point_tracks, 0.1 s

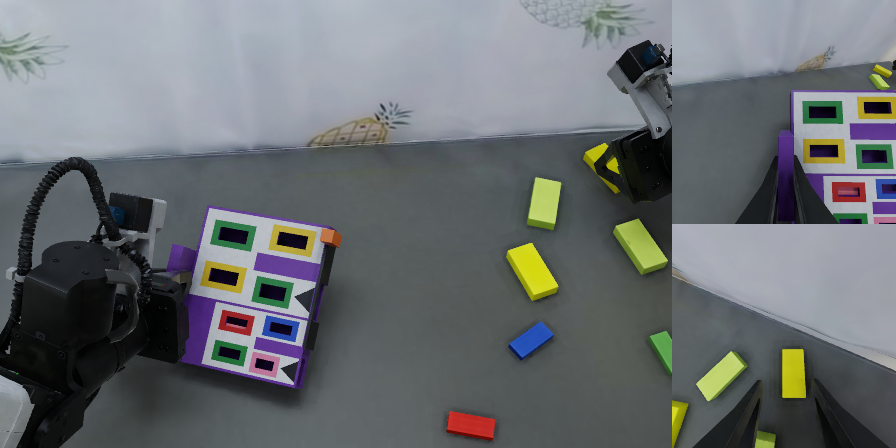R 309 -71 987, -34 -2 94, 87 -39 31, 50. L -153 54 875, 35 -35 87, 94 16 -31, 12. Camera 808, 0 -58 -81
0: (703.1, 151.5, 0.874)
1: (597.7, 169.9, 0.976)
2: (647.4, 145.8, 0.997)
10: (104.5, 337.7, 0.770)
11: (191.0, 283.3, 0.870)
12: (161.4, 277.2, 0.880)

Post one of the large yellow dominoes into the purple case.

0: (703.5, 151.5, 0.874)
1: (597.8, 170.0, 0.976)
2: (648.0, 145.7, 0.998)
10: (108.4, 335.3, 0.760)
11: (187.4, 257.5, 0.850)
12: (168.3, 253.4, 0.856)
